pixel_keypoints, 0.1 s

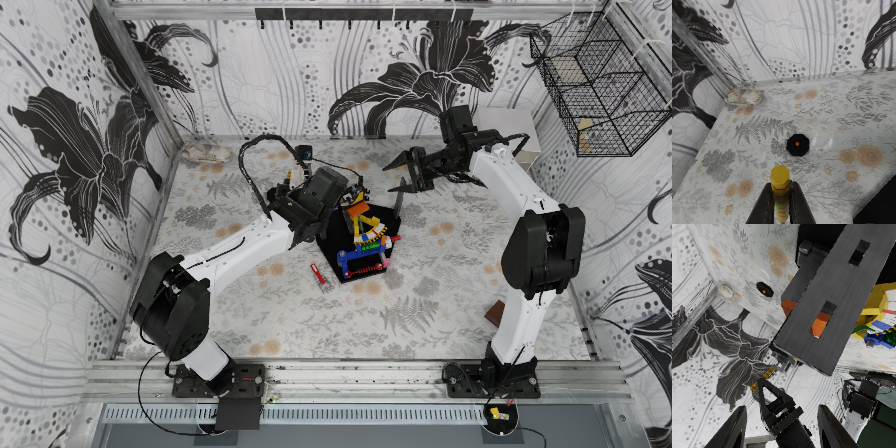R 132 -107 867, -81 21 55, 24 97 -1, 50. L -108 -94 848, -36 -48 80, 92 -2 39, 9. Camera 903, -1 -52 -86

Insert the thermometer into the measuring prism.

R602411502550411499558457496 L490467469479420456471424466
